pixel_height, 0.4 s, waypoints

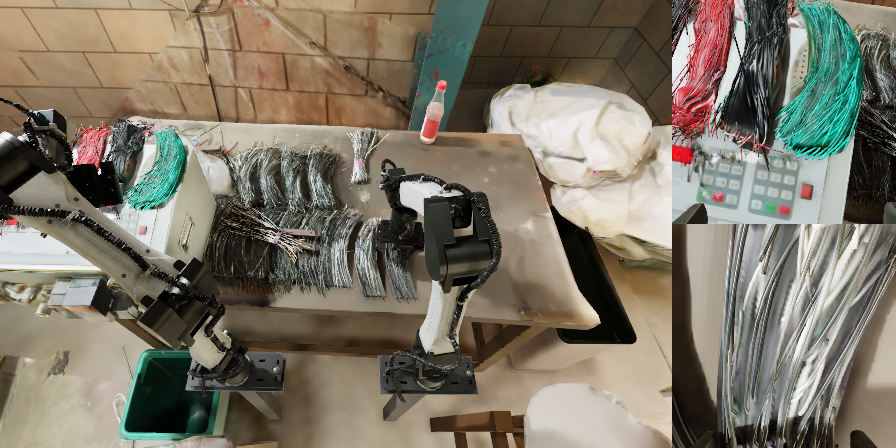R 172 845 487, 6 100 -5, 99 -7 -12, 68. L -411 490 408, -10 72 69, 99 -2 16, 93. Camera 877, 1 83 56, 100 -1 0

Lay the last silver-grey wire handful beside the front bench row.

R415228173538495504526 L092185387500500500501
